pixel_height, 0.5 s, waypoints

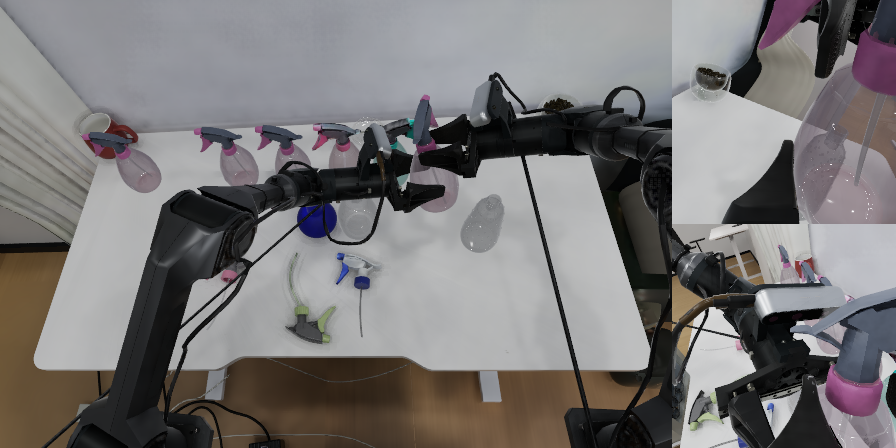R 100 585 446, -92 35 20, 28 22 93, 48. L 106 644 426, 99 12 11, 14 -35 -93, 75. Camera 850, -8 88 47, 100 10 0

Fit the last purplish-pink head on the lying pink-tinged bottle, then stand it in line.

R453141286501500500506 L435178220500499499460
